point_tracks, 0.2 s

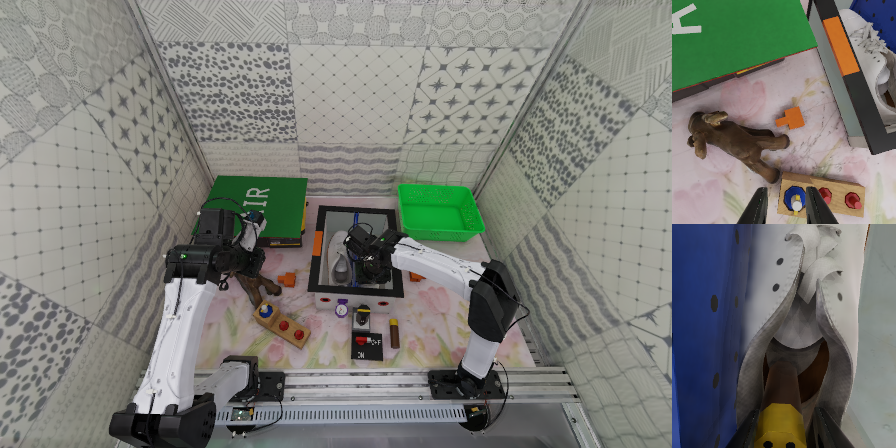R 103 172 859, -4 47 88, 100 0 4, 35. L -206 88 705, 18 10 98, 94 28 -21, 26. Camera 886, 2 -63 -77
0: (374.8, 266.0, 0.752)
1: (359.9, 278.5, 0.857)
2: (377.3, 278.3, 0.860)
10: (231.0, 259.1, 0.588)
11: (264.8, 260.5, 0.701)
12: (249.3, 255.1, 0.710)

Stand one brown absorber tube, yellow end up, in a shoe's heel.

0: (375.3, 264.5, 0.743)
1: (359.0, 277.4, 0.848)
2: (378.4, 277.3, 0.851)
10: (230.9, 259.1, 0.588)
11: (264.8, 260.5, 0.701)
12: (249.4, 255.1, 0.710)
